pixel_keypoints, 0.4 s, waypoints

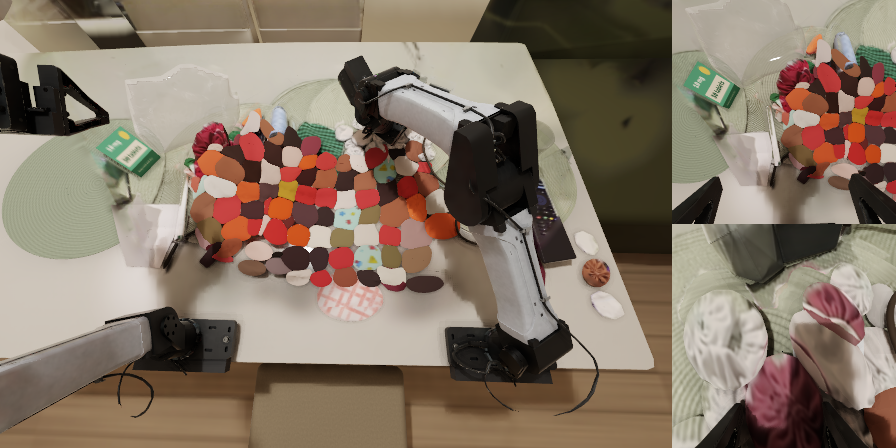R 147 -258 660, 43 -18 88, 73 65 -22, 57. L -342 -135 307, 2 -17 98, 100 4 -1, 94. Camera 557, -1 -34 -94

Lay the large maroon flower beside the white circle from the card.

R543346505546351504564370508 L098276499273340500179334500
